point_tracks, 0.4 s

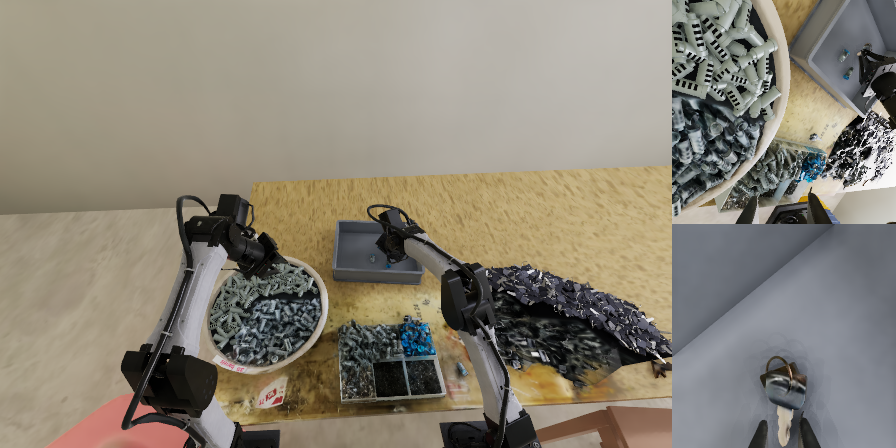R 186 89 1075, -1 20 98, 76 63 -12, 15. L -141 105 753, 50 36 79, 66 -75 -7, 26. Camera 896, -2 -66 -75
0: (394.3, 244.4, 0.957)
1: (383.9, 245.7, 1.077)
2: (391.6, 252.0, 1.073)
10: (244.7, 251.9, 0.658)
11: (285.7, 258.8, 0.751)
12: (274.0, 272.2, 0.755)

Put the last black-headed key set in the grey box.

0: (394.1, 244.3, 0.957)
1: (383.0, 244.6, 1.078)
2: (393.0, 252.9, 1.072)
10: (244.8, 251.9, 0.658)
11: (285.7, 258.9, 0.751)
12: (274.2, 272.1, 0.755)
